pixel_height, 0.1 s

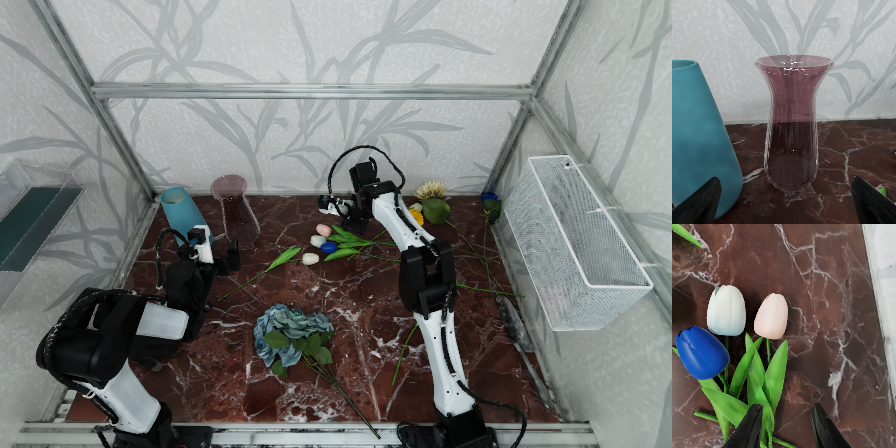R 35 801 668, -32 88 36, 25 -29 92, 32. L -309 734 552, 6 7 100, 100 0 -6, 95. Camera 885, 0 77 64, 100 0 0

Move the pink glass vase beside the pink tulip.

R346229071491493497499 L219236162506502500500
